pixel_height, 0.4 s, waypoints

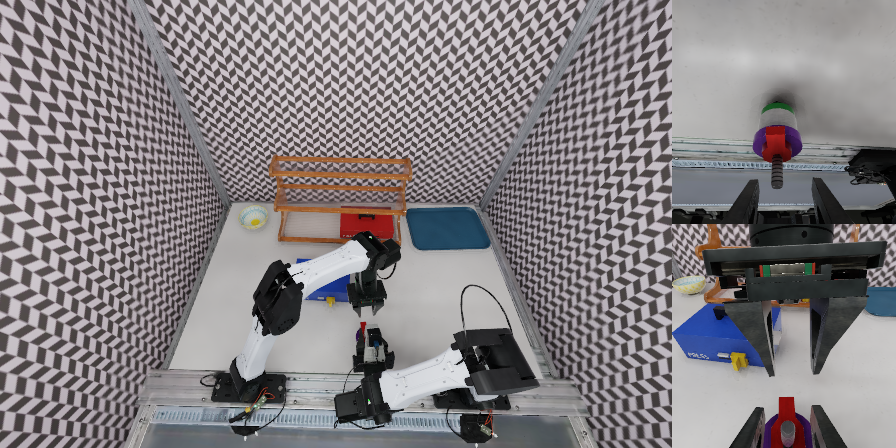R 76 771 257, -8 25 96, 100 -1 9, 33. L 78 777 317, 6 95 -32, 99 -2 11, 38. Camera 908, -1 77 64, 100 1 0

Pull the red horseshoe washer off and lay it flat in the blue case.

R368332137500500500499 L366314131497500503501
